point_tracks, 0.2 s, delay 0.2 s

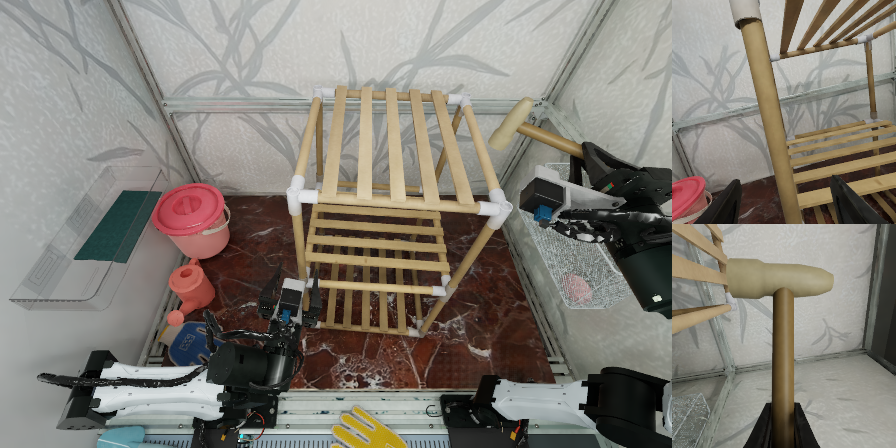R 317 -87 393, -4 -84 54, 12 -54 -83, 15. L -71 91 575, 17 -88 44, 98 21 6, 61. Camera 893, 1 -63 -78
0: (638.9, 237.3, 0.328)
1: (574.7, 165.3, 0.407)
2: (596.4, 145.6, 0.378)
10: (282.5, 340.3, 0.523)
11: (319.3, 277.2, 0.578)
12: (276.6, 268.4, 0.573)

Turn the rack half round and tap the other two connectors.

0: (639.2, 237.3, 0.328)
1: (579.4, 161.3, 0.401)
2: (591.9, 149.9, 0.384)
10: (293.0, 341.7, 0.545)
11: (319.8, 277.5, 0.603)
12: (278.3, 275.3, 0.600)
